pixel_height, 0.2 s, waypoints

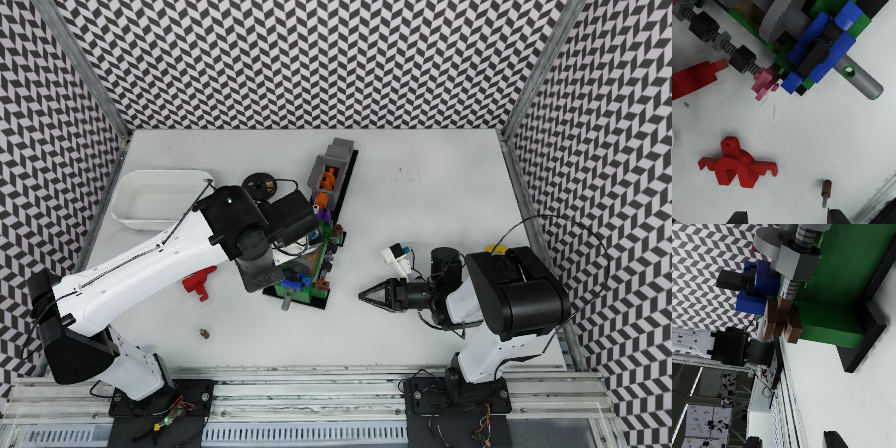R 71 810 309, -99 12 2, 12 96 25, 25. L -134 665 312, -9 96 25, 38 26 -88, 35. Camera 880, 1 85 52, 100 -1 0

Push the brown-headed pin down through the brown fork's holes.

R365297069500500500499 L248281193493528519501
